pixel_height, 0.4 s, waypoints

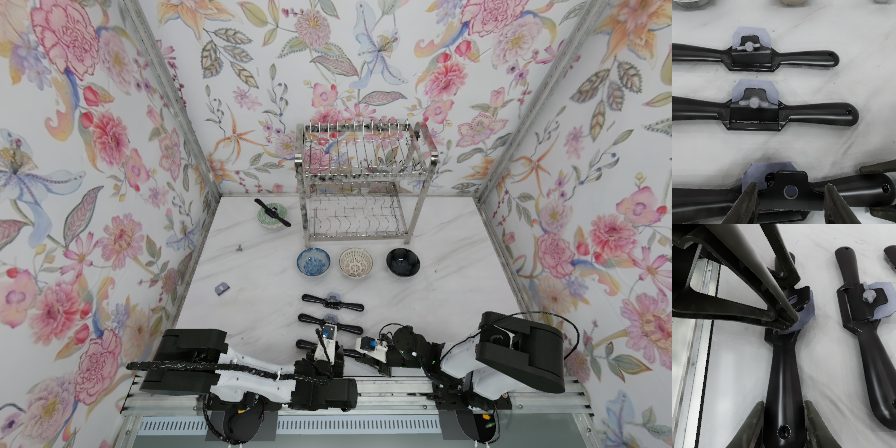R 76 874 213, -84 52 15, 17 -2 99, 26. L -1 844 223, 27 62 74, 96 -12 -25, 43. Camera 887, 1 78 63, 100 -1 0

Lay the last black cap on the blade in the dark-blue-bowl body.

R360355011500501499474 L331350024496502501487
